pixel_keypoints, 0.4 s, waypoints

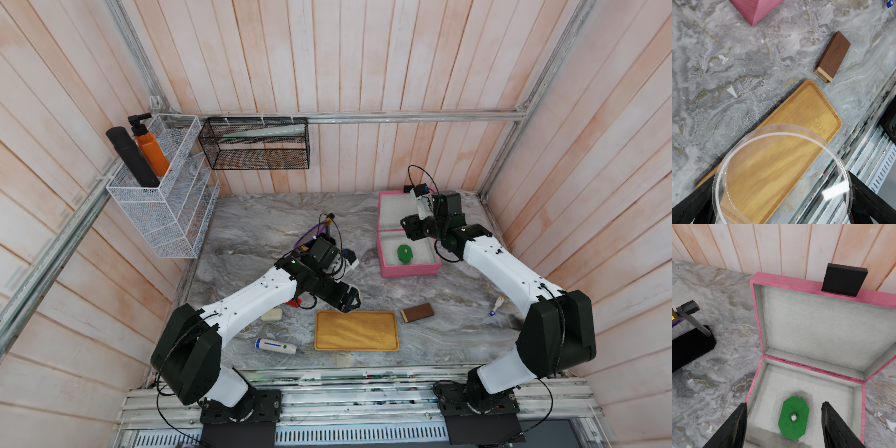R 227 -11 877, -28 -18 94, 94 -24 24, 52. L 28 204 808, 56 45 70, 68 23 -70, 85. Camera 895, -1 -63 -78

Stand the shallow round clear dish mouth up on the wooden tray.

R599543489556526446569510462 L477554485523581442511576428
